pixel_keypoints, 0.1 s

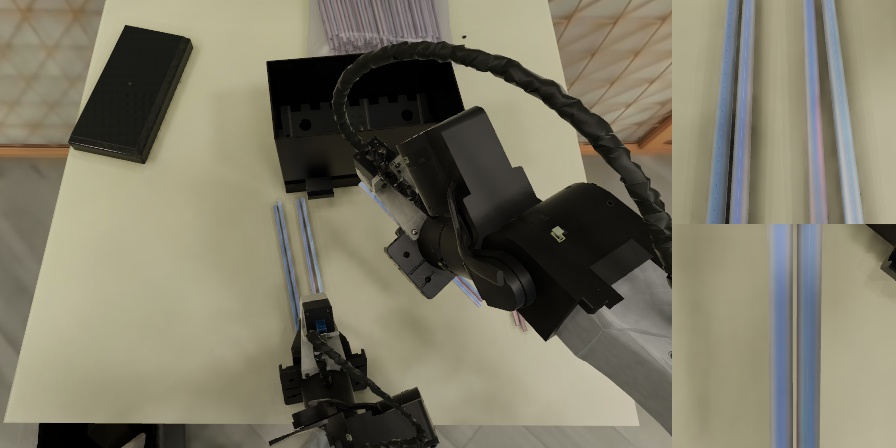R 89 11 522, -15 -3 99, 74 -67 9, 12. L -30 132 618, -20 -59 78, 98 -15 13, 24. Camera 641, 4 -37 -93

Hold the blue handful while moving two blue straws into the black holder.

R644453372573470398583432394 L493752463496636481459642479
